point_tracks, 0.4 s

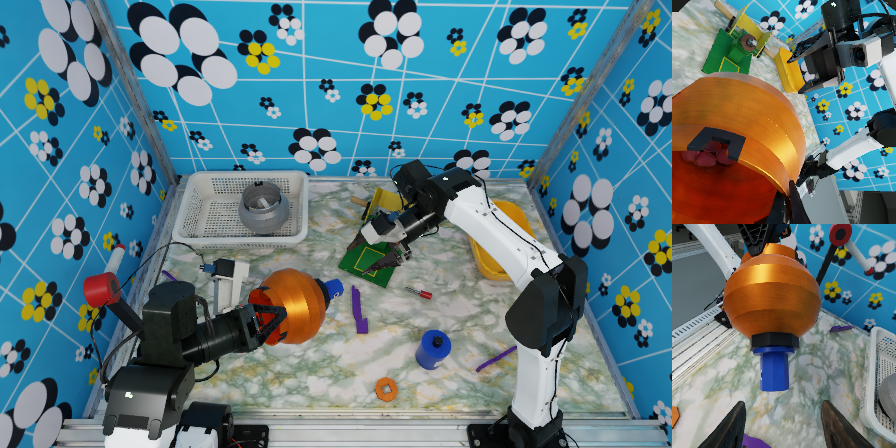R 47 68 737, -83 56 8, -49 -79 36, 55. L -95 152 633, 76 -17 63, 59 -26 -77, 4. Camera 876, 2 -62 -78
0: (411.3, 224.7, 0.727)
1: (369.9, 274.7, 0.723)
2: (350.0, 243.1, 0.750)
10: (210.9, 339.8, 0.557)
11: (283.0, 313.1, 0.624)
12: (276.2, 314.2, 0.643)

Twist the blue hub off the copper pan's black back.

0: (411.5, 224.6, 0.726)
1: (370.2, 274.8, 0.722)
2: (350.0, 242.8, 0.750)
10: (208.7, 335.3, 0.544)
11: (283.6, 304.4, 0.602)
12: (278.4, 303.5, 0.618)
